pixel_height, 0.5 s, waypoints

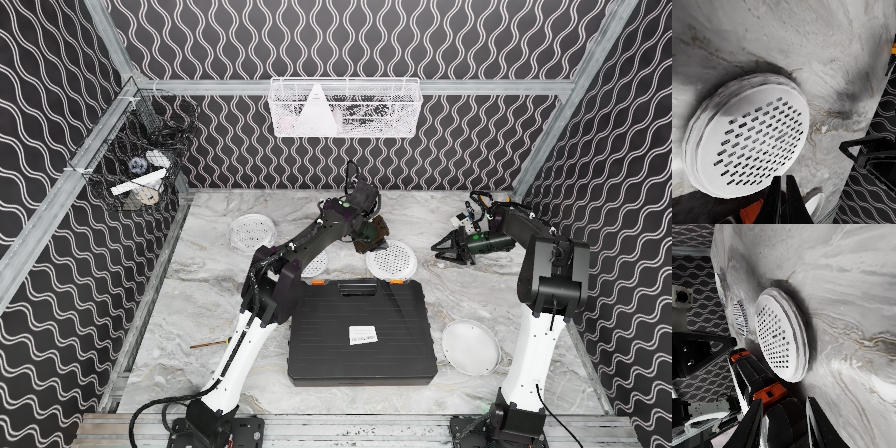R 289 804 564, -83 54 14, 52 84 -11, 34. L 138 792 579, 61 78 15, 75 -62 20, 8. Camera 879, 0 77 64, 100 0 0

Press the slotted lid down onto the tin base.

R432258051500500501522 L388253046500500499499
